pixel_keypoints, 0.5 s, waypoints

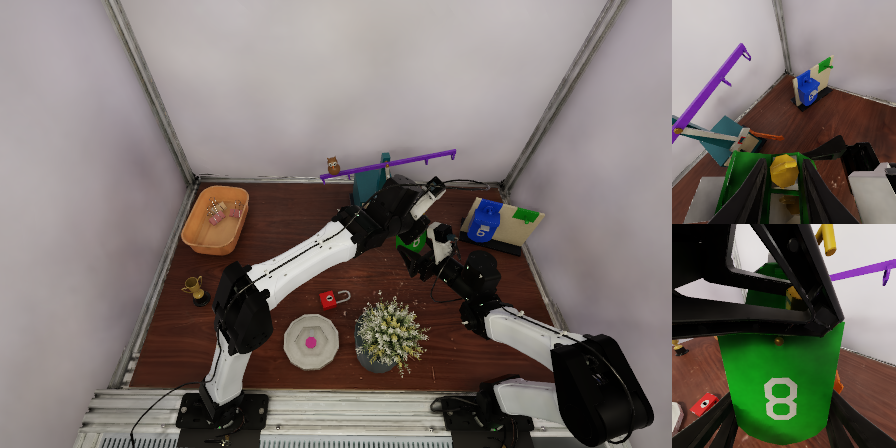R 192 45 856, -61 -56 57, 79 -46 40, 70. L 194 -24 804, 61 -15 78, 58 75 -31, 37. Camera 894, 2 -62 -79

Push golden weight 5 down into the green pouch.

R614572500565538503587515498 L558495499591499497573468500
